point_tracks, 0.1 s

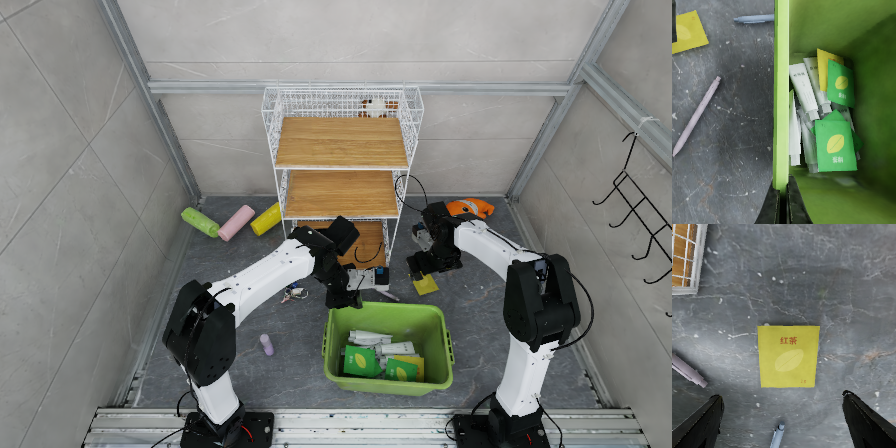R 260 138 949, -5 54 84, 95 -23 21, 87. L 51 190 792, 49 65 57, -7 69 -72, 3. Camera 883, 0 -65 -76
0: (440.9, 252.7, 0.849)
1: (410.5, 277.4, 0.938)
2: (444.0, 267.7, 0.961)
10: (332.4, 275.3, 0.723)
11: (357.5, 308.1, 0.784)
12: (357.7, 299.8, 0.800)

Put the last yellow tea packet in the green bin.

0: (441.0, 253.0, 0.852)
1: (410.6, 277.8, 0.941)
2: (444.6, 268.3, 0.963)
10: (332.5, 275.1, 0.723)
11: (357.5, 307.5, 0.785)
12: (357.7, 300.3, 0.799)
